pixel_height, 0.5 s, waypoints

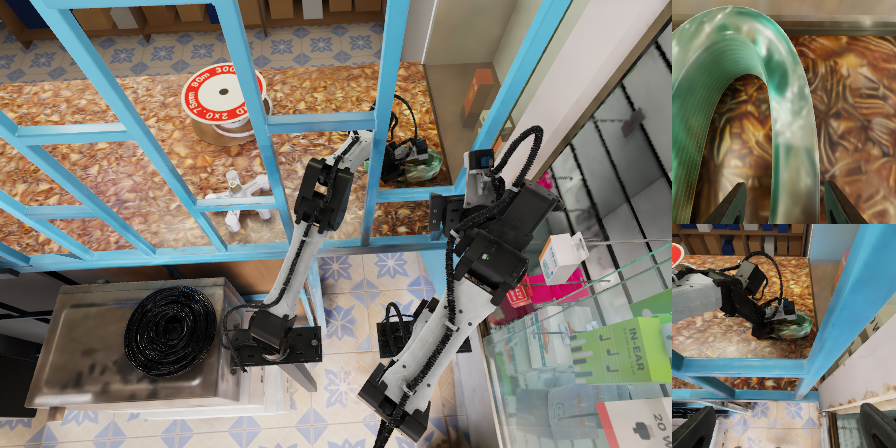R 216 595 368, -6 54 84, 100 -1 8, 94. L 179 909 638, 61 79 3, 6 -1 -100, 53. Camera 933, -1 89 46, 100 2 0

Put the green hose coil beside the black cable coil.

R459196338 L403173027500499500457
